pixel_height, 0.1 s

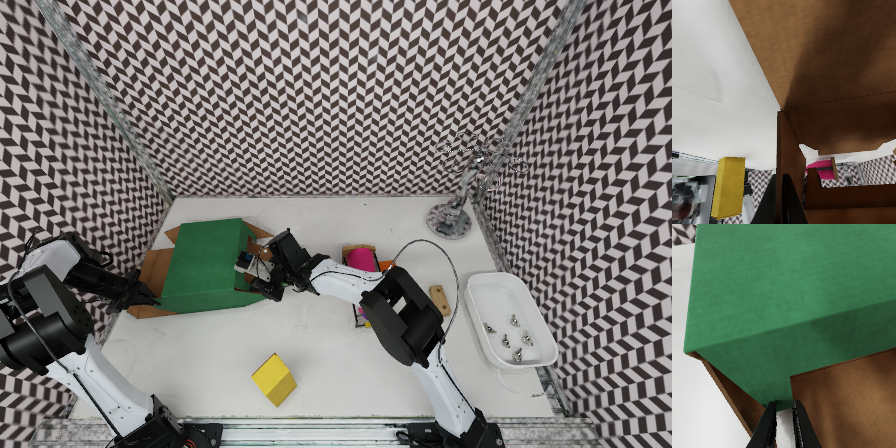R -226 723 380, -80 60 7, 12 4 99, 14. L -471 715 330, 61 80 0, 8 -6 100, 4. Camera 797, -1 77 64, 100 1 0

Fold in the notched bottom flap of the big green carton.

R242283077505502503501 L157308076490502499496
